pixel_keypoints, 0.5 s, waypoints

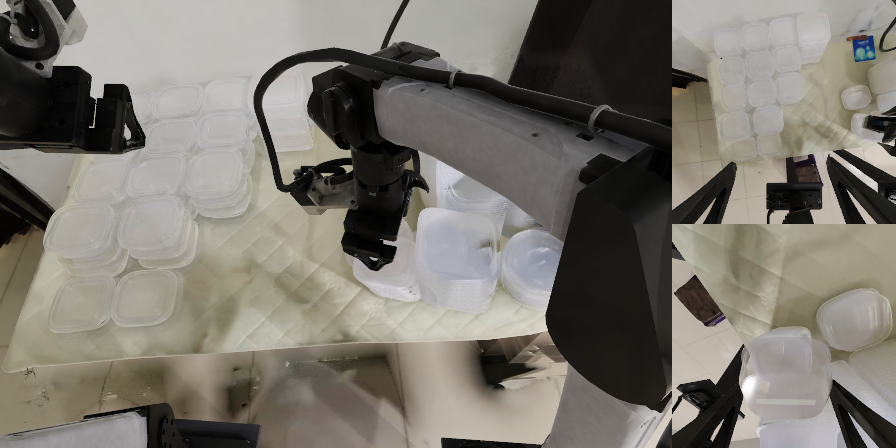R 63 18 552, 11 56 82, 29 -81 51, 85. L -252 -89 410, 6 10 99, 100 3 -6, 92. Camera 597, -5 -55 -83

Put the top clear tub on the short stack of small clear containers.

R544445517537572515553485511 L149295500
